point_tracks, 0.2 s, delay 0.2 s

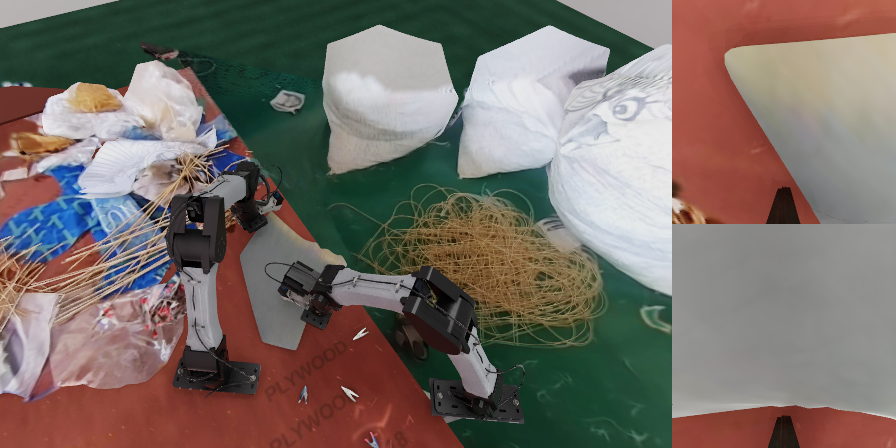R -50 242 951, -15 46 87, 40 -78 48, 0. L -258 13 1100, -5 48 88, 64 69 -34, 0. Camera 940, 2 -56 -83
0: (322.4, 301.7, 0.846)
1: (315.7, 317.1, 0.947)
2: (318.9, 310.4, 0.956)
10: (246.6, 208.0, 0.995)
11: (255.0, 230.3, 1.097)
12: (251.4, 225.9, 1.104)

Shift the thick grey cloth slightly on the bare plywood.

0: (307.4, 318.8, 0.828)
1: (291.5, 329.6, 0.924)
2: (296.6, 323.9, 0.934)
10: (269.9, 205.8, 1.001)
11: (279.0, 224.3, 1.109)
12: (276.0, 219.3, 1.115)
